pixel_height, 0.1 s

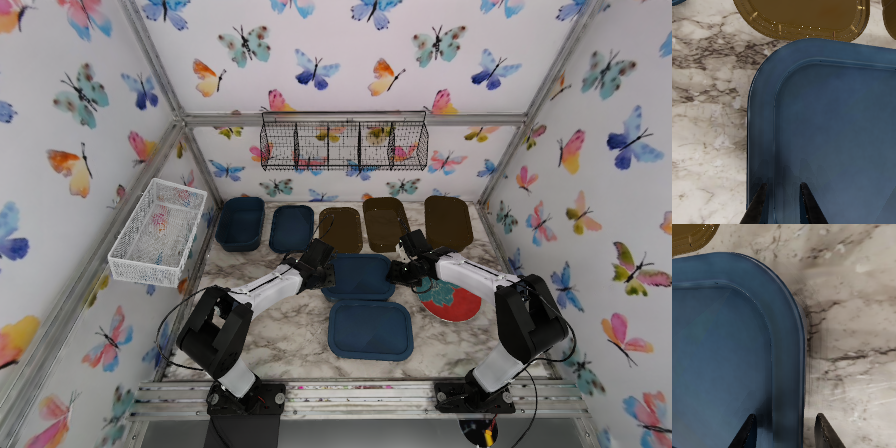R 187 834 452, -33 91 26, 94 34 -2, 37. L -34 819 450, 24 87 43, 97 -26 -1, 20. Camera 906, 0 77 64, 100 0 0

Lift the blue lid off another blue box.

R393280071499500499463 L325279083498500500501
